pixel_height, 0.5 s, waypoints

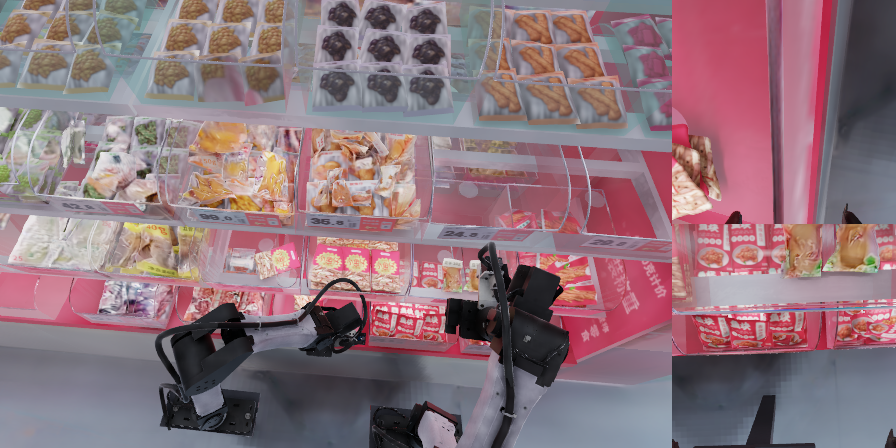R 287 669 250, 6 88 48, 99 -1 -11, 92. L -17 976 306, 0 96 29, -6 29 -96, 43. Camera 1065, 2 82 57, 100 -2 0

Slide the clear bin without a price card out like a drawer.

L321337085496502502499
